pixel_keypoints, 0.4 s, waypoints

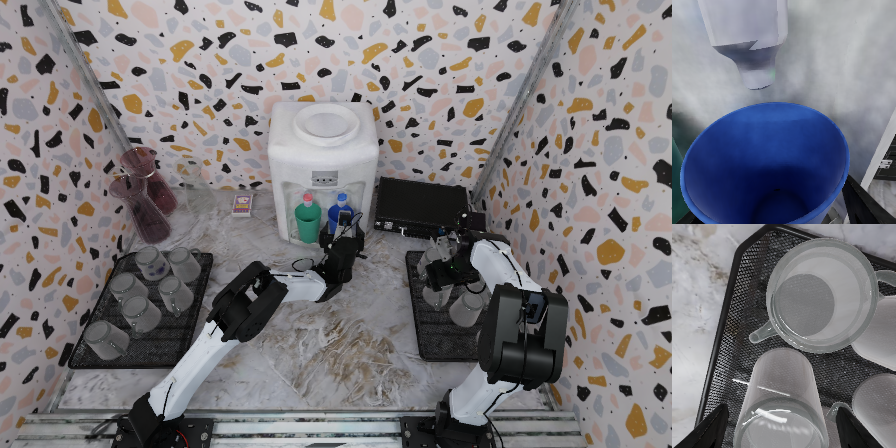R 284 146 915, -10 41 90, 96 -19 19, 78. L 19 6 1030, 3 -70 72, 100 5 0, 83. Camera 872, 4 -65 -76

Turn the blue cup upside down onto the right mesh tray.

R629543459594574462624564462 L504548508520505509489503507
